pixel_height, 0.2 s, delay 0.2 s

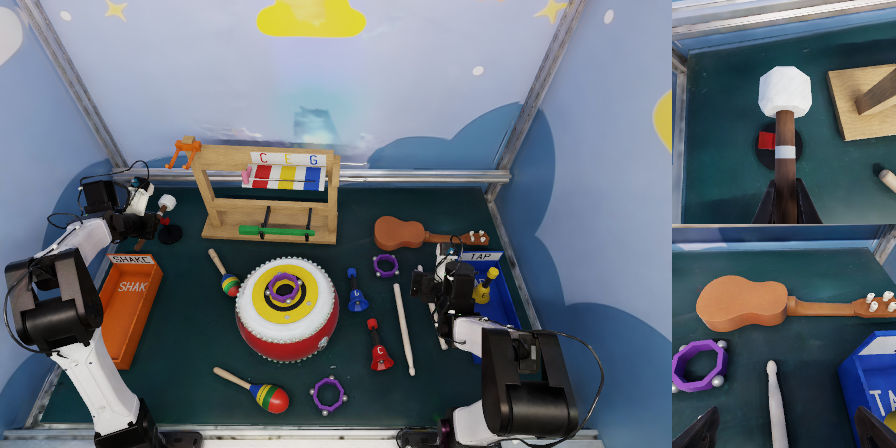R 259 812 508, 3 53 85, 100 -1 -3, 95. L -478 780 647, 10 72 68, 98 2 -17, 13. Camera 893, 1 77 64, 100 -1 0

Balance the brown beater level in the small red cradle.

L152217118503506497487
